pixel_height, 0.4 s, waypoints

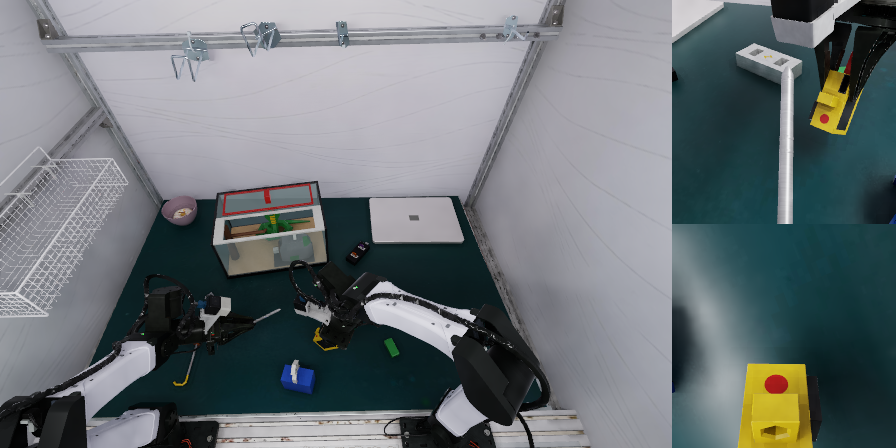R -31 770 326, -34 94 3, 39 11 92, 26. L -224 727 338, 94 24 24, 25 1 -97, 16. Camera 856, -1 74 67, 100 2 0

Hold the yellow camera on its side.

R340341090484523472474 L248325125498498502484
